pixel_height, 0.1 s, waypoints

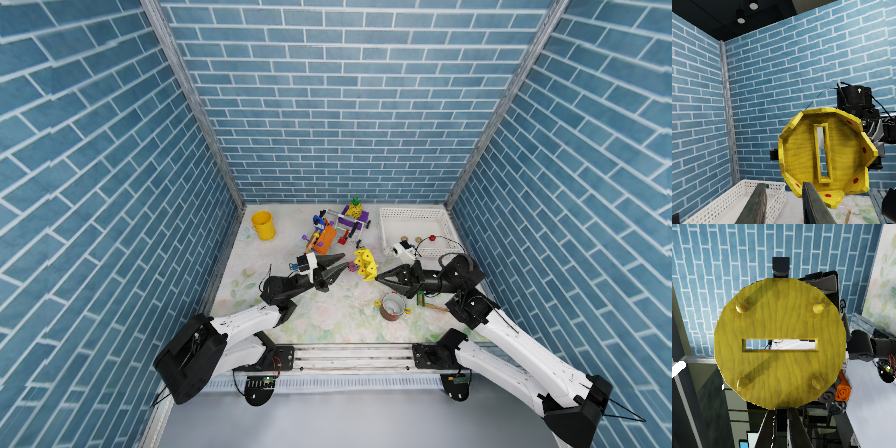R 125 518 261, -100 -6 3, -6 100 1, 10. L 25 531 321, 86 -44 26, 34 10 -94, 26. Camera 864, 1 76 65, 100 -1 0

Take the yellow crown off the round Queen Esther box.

R383278357506499506490 L343258341500500498499
